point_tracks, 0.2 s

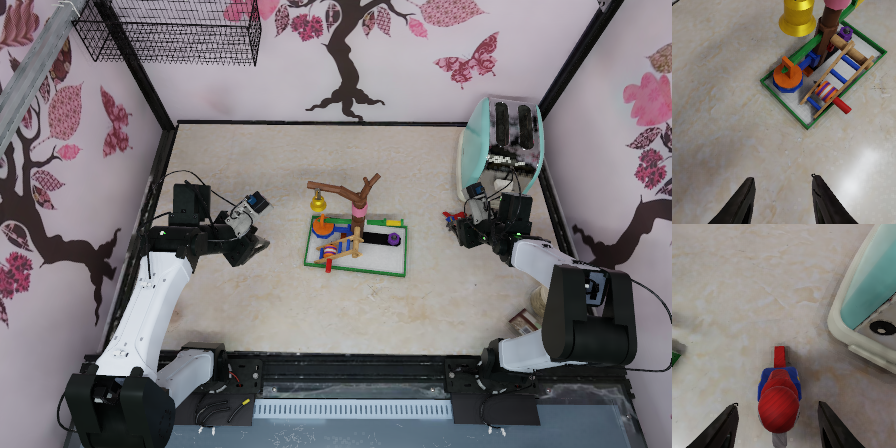R 326 -5 981, -26 -22 94, 93 -31 18, 57. L -168 29 829, 51 -1 86, 64 67 -37, 41. Camera 918, 0 -49 -87
0: (493.5, 233.6, 0.869)
1: (450.0, 226.7, 0.974)
2: (476.4, 217.5, 0.989)
10: (215.0, 239.6, 0.725)
11: (266.5, 247.1, 0.817)
12: (250.5, 227.7, 0.840)

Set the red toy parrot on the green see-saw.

0: (489.4, 232.7, 0.882)
1: (447.3, 225.5, 0.988)
2: (473.9, 216.8, 1.001)
10: (215.0, 239.6, 0.725)
11: (266.4, 247.1, 0.817)
12: (250.5, 227.7, 0.840)
